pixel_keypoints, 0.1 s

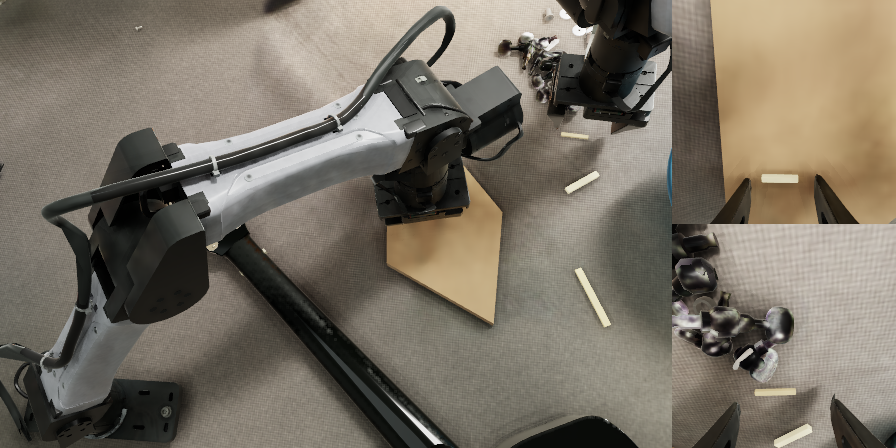R 314 -127 715, 18 34 92, 96 16 -24, 61. L 104 -13 713, 14 33 93, 98 -15 -9, 41. Camera 706, -16 -33 -93

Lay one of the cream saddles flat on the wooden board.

R774263500713343501785354499 L579404432615455439559470448
